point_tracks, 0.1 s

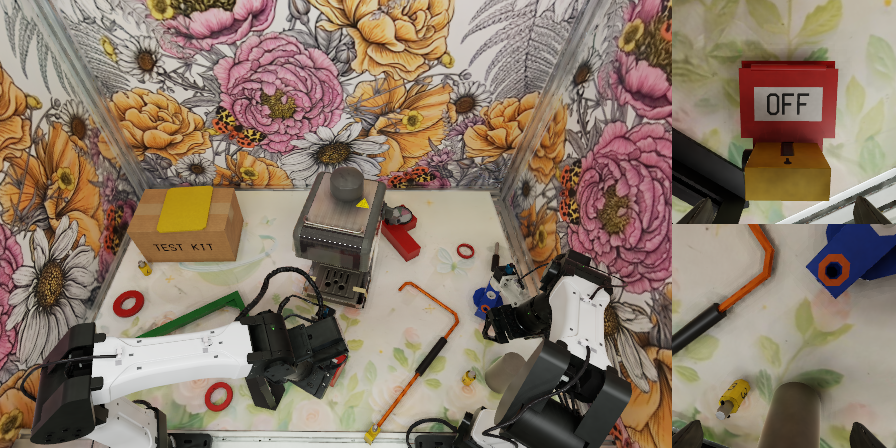R 354 226 793, -18 52 83, 97 -5 25, 81. L -56 287 750, 14 44 89, 87 37 -32, 79. Camera 883, -1 -64 -77
0: (540.1, 312.8, 0.693)
1: (483.1, 334.4, 0.781)
2: (524.2, 328.5, 0.805)
10: (293.5, 361.6, 0.643)
11: (329.5, 380.8, 0.734)
12: (287.2, 356.1, 0.766)

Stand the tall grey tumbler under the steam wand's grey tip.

0: (541.7, 323.5, 0.678)
1: (488.5, 347.1, 0.768)
2: (532.2, 337.7, 0.787)
10: (293.5, 361.5, 0.643)
11: (329.8, 380.8, 0.734)
12: (287.2, 356.0, 0.766)
